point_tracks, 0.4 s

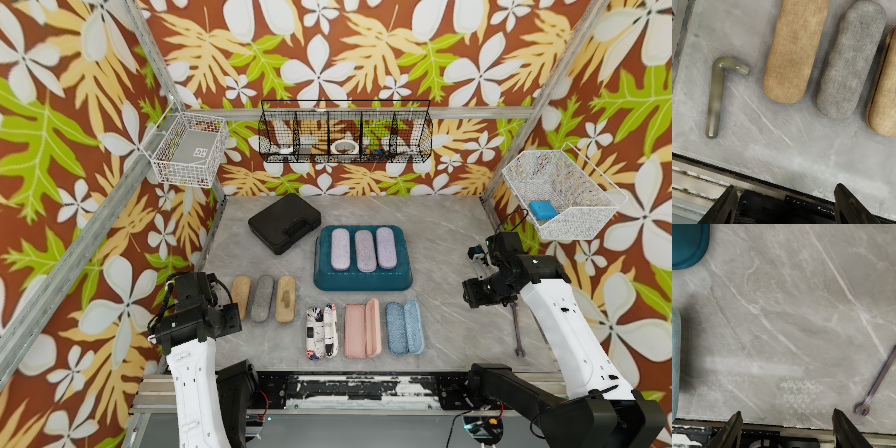R 377 196 738, 2 45 89, 99 -13 4, 58. L -290 251 705, -14 31 94, 95 -21 21, 59. Camera 864, -1 -64 -77
0: (499.3, 286.0, 0.630)
1: (462.5, 299.1, 0.736)
2: (490.8, 295.0, 0.739)
10: (209.2, 323.3, 0.592)
11: (238.9, 317.7, 0.713)
12: (206.7, 326.6, 0.696)

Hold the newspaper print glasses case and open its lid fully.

0: (496.5, 283.6, 0.632)
1: (457.5, 296.7, 0.735)
2: (485.1, 291.9, 0.744)
10: (209.5, 320.9, 0.590)
11: (241.4, 313.2, 0.712)
12: (209.5, 321.3, 0.700)
